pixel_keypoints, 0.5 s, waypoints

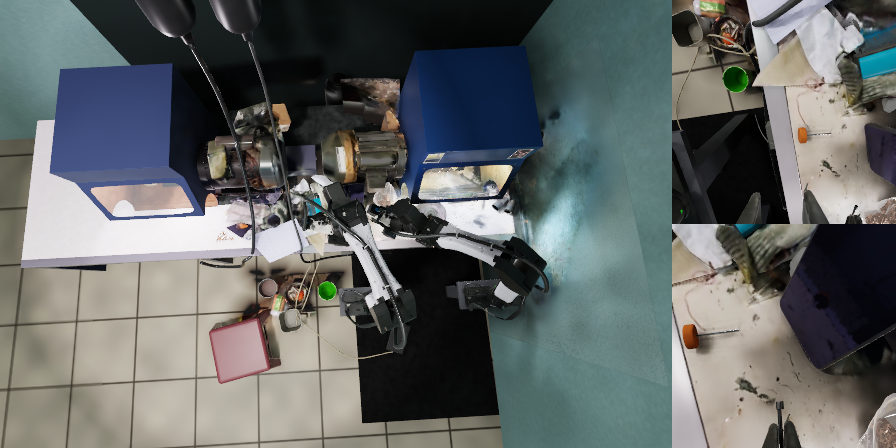R 134 -14 1137, -65 -11 75, 34 -92 17, 2. L -1 31 1015, -18 23 96, 11 -96 25, 21. Camera 1190, 0 -18 -98

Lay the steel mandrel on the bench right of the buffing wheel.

R619531443591511458593508456 L509502506502507504500522507
